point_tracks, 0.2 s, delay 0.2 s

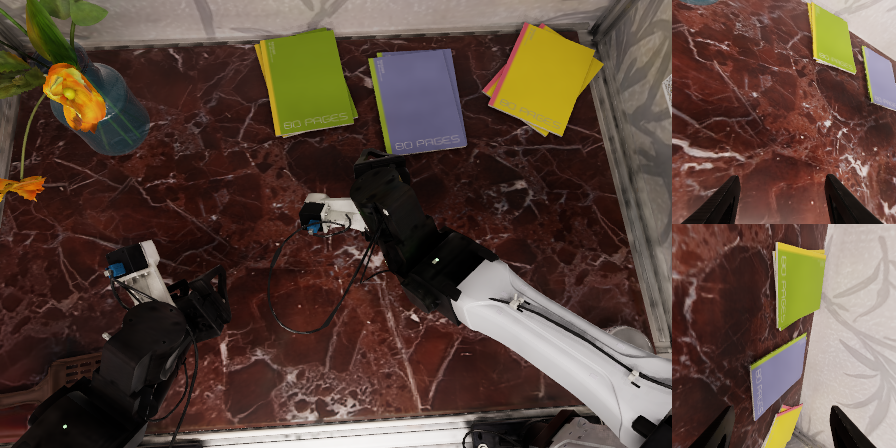R 52 -72 665, -18 -58 79, -10 -79 -60, 70. L -186 79 613, 12 -54 83, 88 -33 -34, 62. Camera 758, 2 -28 -96
0: (394.0, 222.6, 0.570)
1: (372.5, 200.7, 0.692)
2: (369.2, 149.3, 0.638)
10: (162.0, 348.3, 0.513)
11: (224.5, 272.5, 0.600)
12: (178.2, 289.4, 0.627)

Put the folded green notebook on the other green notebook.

0: (394.1, 225.4, 0.581)
1: (375.0, 207.2, 0.705)
2: (369.6, 155.8, 0.654)
10: (162.3, 348.3, 0.513)
11: (224.5, 272.3, 0.599)
12: (178.3, 289.2, 0.627)
